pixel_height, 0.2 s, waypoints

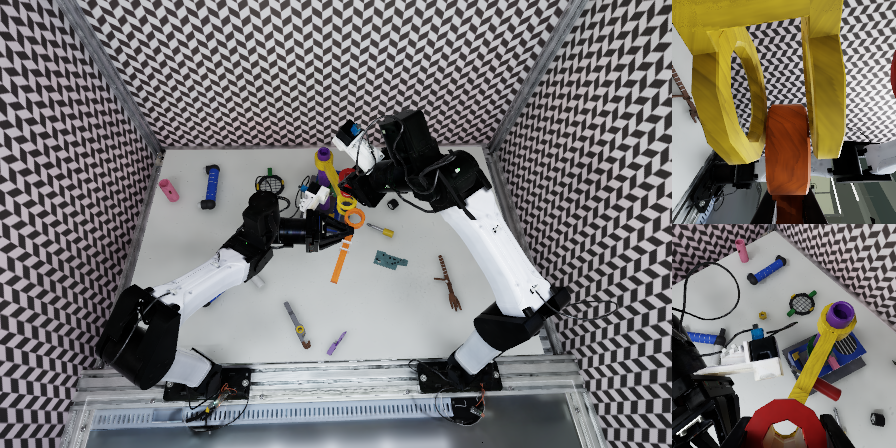R 39 570 426, -59 68 44, 59 -1 80, 42. L 38 668 357, 100 5 1, 5 -99 -12, 16. Camera 943, 2 87 49, 100 -2 0

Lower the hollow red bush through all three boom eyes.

R350179374500500500458 L347232274499499501484
